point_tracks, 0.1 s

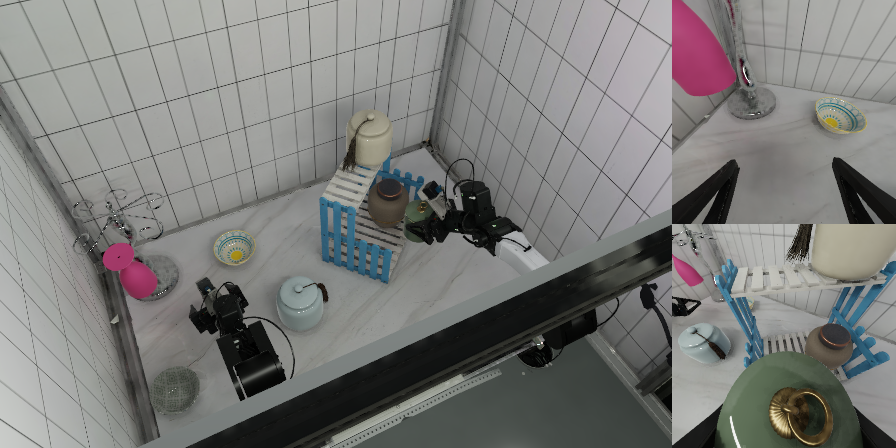R 213 -17 1393, -75 -10 66, 55 -65 53, 77. L -328 193 1403, -53 -40 75, 80 -53 28, 93. Camera 1333, 0 -62 -79
0: (459.1, 221.9, 1.314)
1: (408.8, 229.8, 1.367)
2: (426.2, 205.8, 1.419)
10: (228.2, 322.4, 1.314)
11: (229.4, 285.6, 1.419)
12: (192.1, 309.9, 1.387)

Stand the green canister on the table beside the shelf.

0: (461.8, 235.3, 1.344)
1: (412.6, 246.8, 1.384)
2: (423.5, 221.6, 1.437)
10: (228.2, 322.3, 1.314)
11: (229.4, 285.6, 1.419)
12: (192.0, 309.8, 1.387)
